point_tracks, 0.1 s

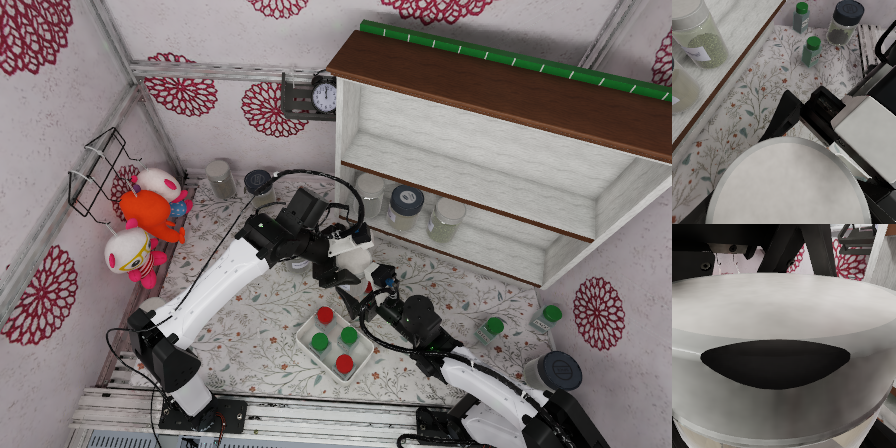R 44 123 825, -70 -55 46, 71 -57 40, 93. L 38 87 779, 74 36 57, 4 83 -56, 80. Camera 982, 1 -57 -82
0: (395.2, 311.7, 0.770)
1: (337.5, 293.3, 0.802)
2: (371.4, 262.2, 0.848)
10: (310.4, 246.2, 0.710)
11: (354.7, 285.0, 0.751)
12: (351.8, 244.2, 0.807)

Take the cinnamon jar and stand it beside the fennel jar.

0: (395.1, 311.7, 0.770)
1: (337.3, 293.3, 0.802)
2: (371.3, 262.2, 0.848)
10: (310.7, 246.3, 0.712)
11: (354.6, 282.1, 0.757)
12: (351.9, 246.9, 0.806)
